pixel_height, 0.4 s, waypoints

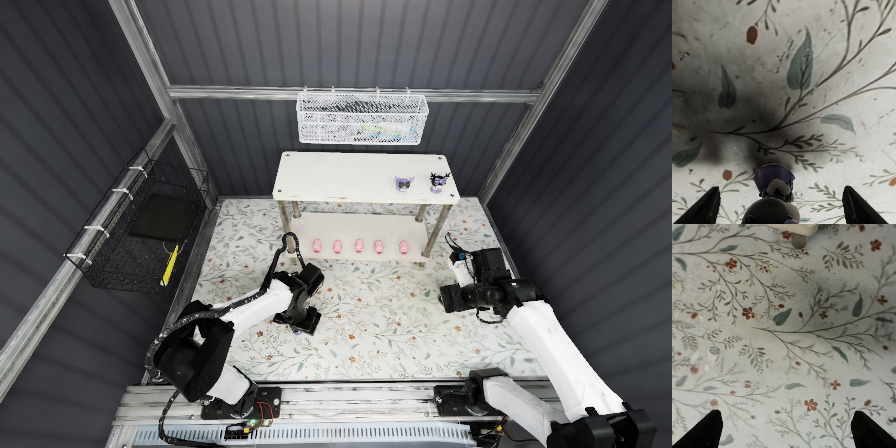R 339 742 354, -9 91 41, 98 0 22, 82. L -100 851 310, 2 100 1, 95 -1 -32, 77. Camera 885, 1 77 64, 100 -1 0

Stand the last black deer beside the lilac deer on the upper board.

R447296139499492504501 L298325046498500502501
